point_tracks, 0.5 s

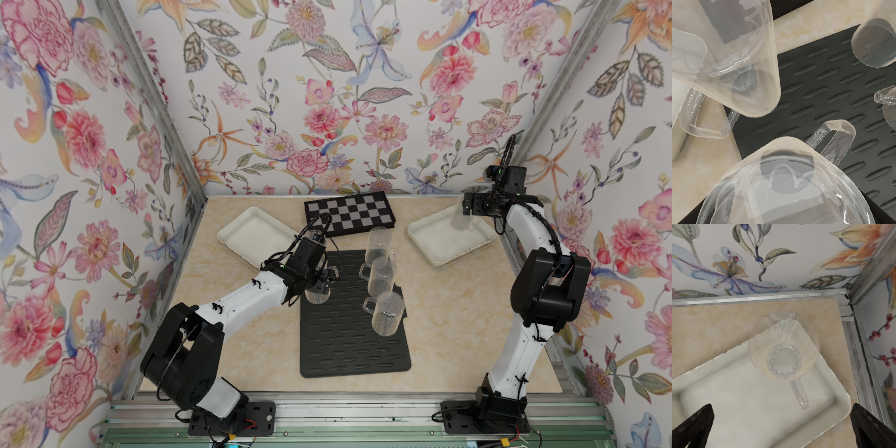R 453 -60 991, 5 -7 100, 100 5 -5, 92. L -58 148 901, 19 11 98, 95 23 -21, 71. Camera 901, 0 -64 -77
0: (497.0, 205.3, 0.871)
1: (461.5, 204.0, 0.993)
2: (497.5, 205.8, 0.988)
10: (303.5, 278.0, 0.784)
11: (330.8, 279.7, 0.891)
12: (301.0, 271.2, 0.911)

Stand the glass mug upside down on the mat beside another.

0: (497.6, 205.4, 0.871)
1: (462.0, 204.0, 0.993)
2: (498.1, 205.9, 0.988)
10: (303.1, 279.6, 0.786)
11: (323.7, 279.8, 0.897)
12: (307.3, 274.6, 0.908)
